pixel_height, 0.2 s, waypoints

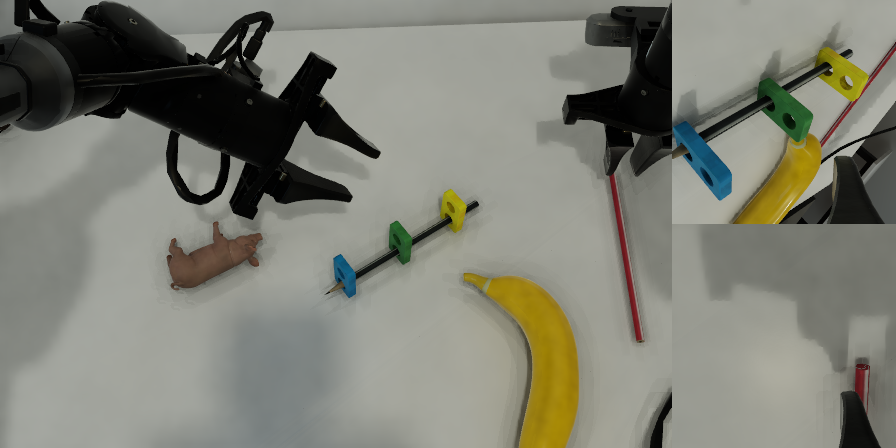R 263 549 417, 0 100 0, 100 0 -8, 21. L -5 479 361, 79 61 1, 52 -67 53, 39. Camera 587, -3 84 54, 100 4 0

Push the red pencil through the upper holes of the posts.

R621162034500500500501 L349167108500500500501
